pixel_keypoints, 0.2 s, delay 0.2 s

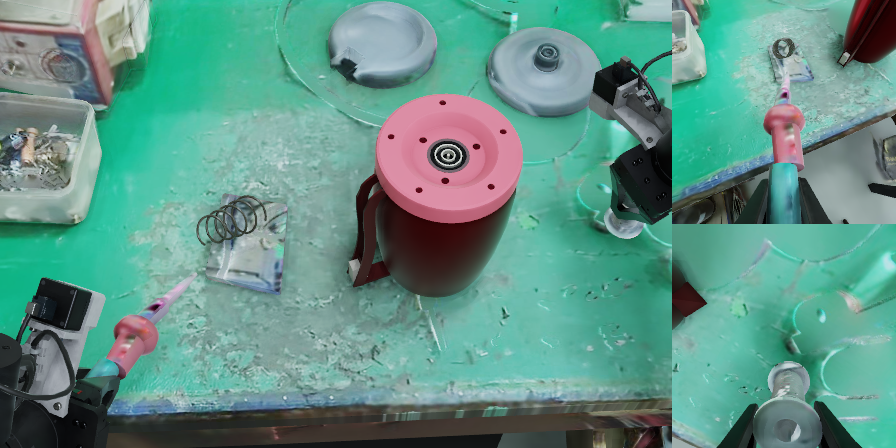R 304 -27 912, -15 34 93, 85 -43 29, 41. L -197 132 741, 28 -21 94, 93 28 -22, 21. Camera 855, -1 -54 -84

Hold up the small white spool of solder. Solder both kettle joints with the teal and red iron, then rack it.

R847419525786509524800497511 L180813515275713516252703509
